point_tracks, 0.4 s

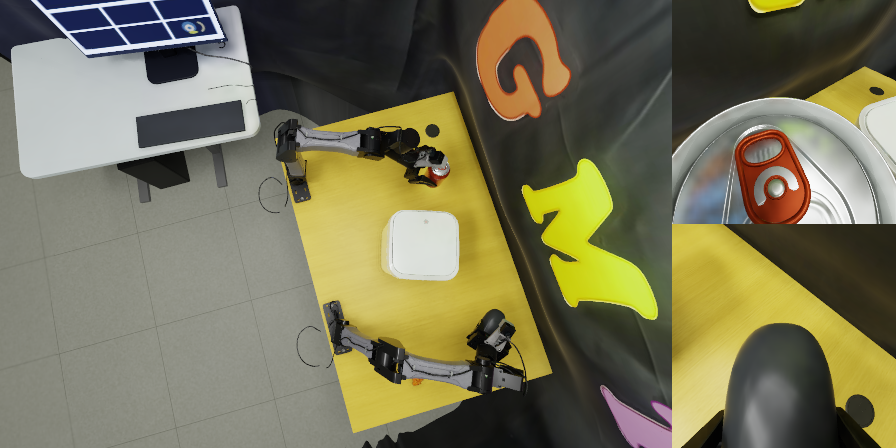R 499 338 1084, 45 -48 75, 84 51 -18, 64. L 316 -155 1052, 86 41 29, -39 91 -14, 65. Camera 1330, 0 -14 -99
0: (486.0, 357.3, 0.994)
1: (478.5, 321.1, 1.092)
2: (502.4, 335.8, 1.077)
10: (406.0, 156.5, 1.018)
11: (431.9, 186.7, 1.046)
12: (441.4, 162.5, 1.058)

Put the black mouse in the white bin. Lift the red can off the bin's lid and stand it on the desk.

0: (485.3, 358.7, 0.878)
1: (490.2, 319.0, 0.961)
2: (514.2, 338.4, 0.936)
10: (404.9, 161.1, 1.138)
11: (428.2, 188.2, 1.162)
12: (437.6, 168.3, 1.170)
